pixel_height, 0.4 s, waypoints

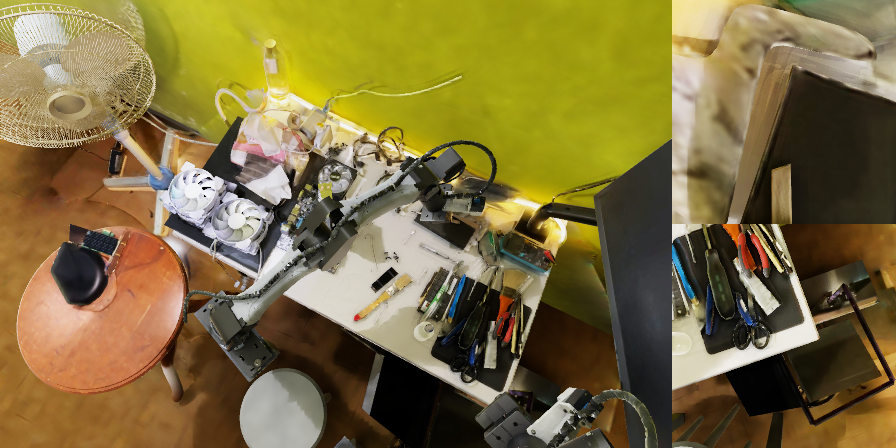R 288 707 -61, 33 88 33, 68 2 -73, 93. L 288 993 396, 53 84 -14, -26 0 -97, 7. Camera 1020, 0 93 36, 100 0 0

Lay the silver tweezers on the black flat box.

R523425313500500500501 L448218026499501500495
